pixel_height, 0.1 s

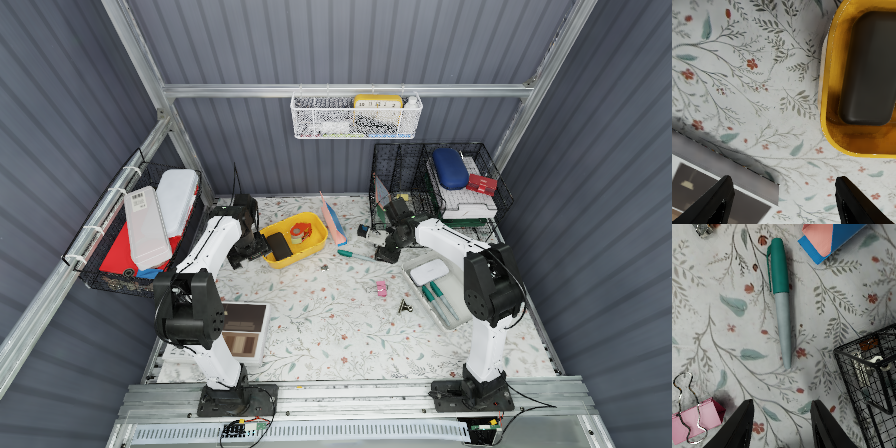R 147 812 532, -32 92 23, 36 -11 93, 39. L -257 765 478, -8 99 15, 85 -1 52, 73. Camera 895, 0 78 63, 100 0 0

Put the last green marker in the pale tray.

R376249095504497506501 L252259129500500500499
